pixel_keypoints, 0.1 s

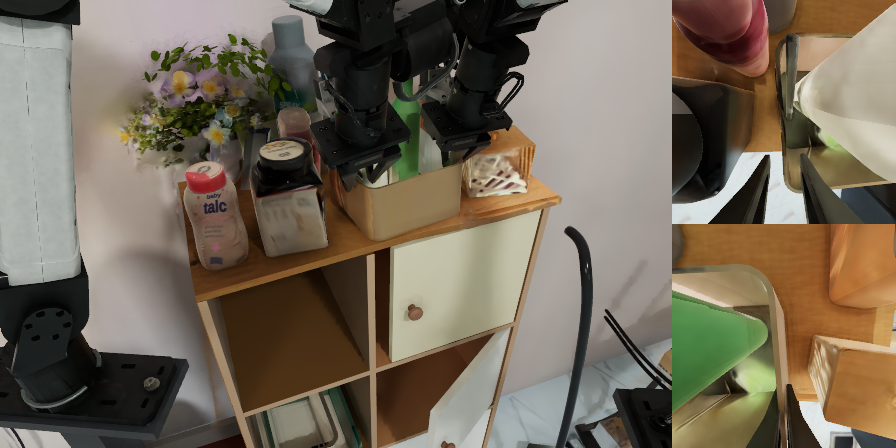R 163 -89 673, -5 60 80, 95 -22 23, 5. L 30 -59 613, 2 56 83, 92 -34 20, 31. Camera 410, -6 -80 -60

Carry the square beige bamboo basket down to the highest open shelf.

R637309508606413506620410505 L529338538537430532506445531
